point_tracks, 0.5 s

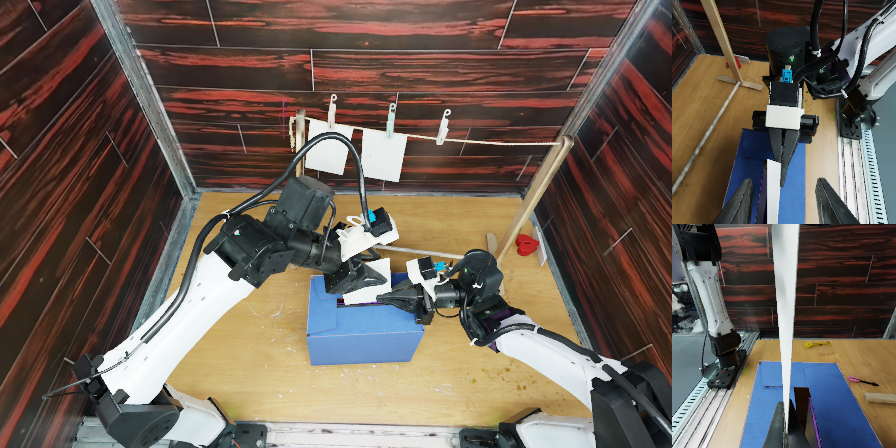R 91 144 696, -100 5 1, -3 -75 66, 2. L 69 76 602, 82 28 50, 13 76 -64, 46. Camera 893, 0 -63 -78
0: (443.5, 293.8, 0.695)
1: (383.1, 301.8, 0.689)
2: (381.8, 292.0, 0.703)
10: (316.6, 251.5, 0.542)
11: (380.5, 285.3, 0.580)
12: (372.6, 252.7, 0.623)

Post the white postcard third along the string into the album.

0: (443.8, 294.5, 0.693)
1: (383.2, 301.9, 0.688)
2: (382.0, 292.8, 0.701)
10: (318.6, 250.4, 0.545)
11: (379.0, 270.5, 0.600)
12: (376.3, 260.7, 0.613)
